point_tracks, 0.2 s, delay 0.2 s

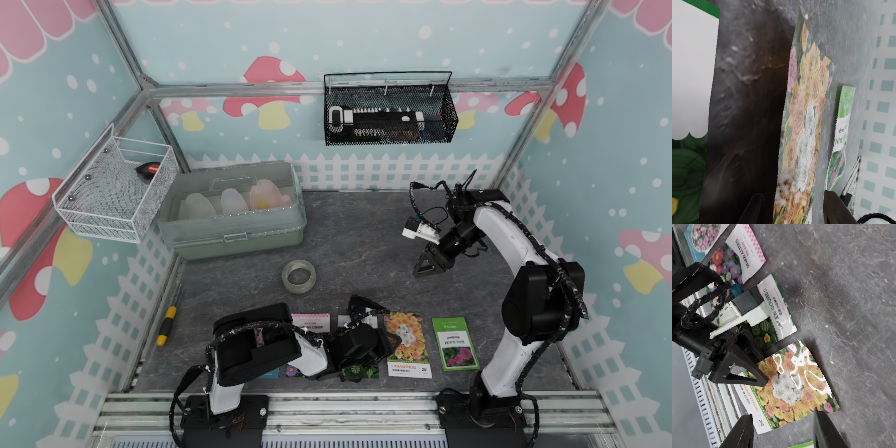R 212 118 799, -62 64 45, 40 -24 89, 33. L 153 320 841, 79 7 61, 51 -63 -59, 32. Camera 881, 0 -63 -78
0: (456.3, 241.2, 0.745)
1: (417.3, 274.2, 0.776)
2: (420.7, 266.6, 0.823)
10: (359.9, 351.1, 0.768)
11: (399.1, 339.0, 0.826)
12: (387.2, 346.9, 0.857)

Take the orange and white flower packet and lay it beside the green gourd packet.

0: (456.2, 241.2, 0.745)
1: (417.2, 274.2, 0.776)
2: (420.7, 266.6, 0.823)
10: (350.5, 347.3, 0.745)
11: (387.6, 338.5, 0.816)
12: (374.0, 348.4, 0.840)
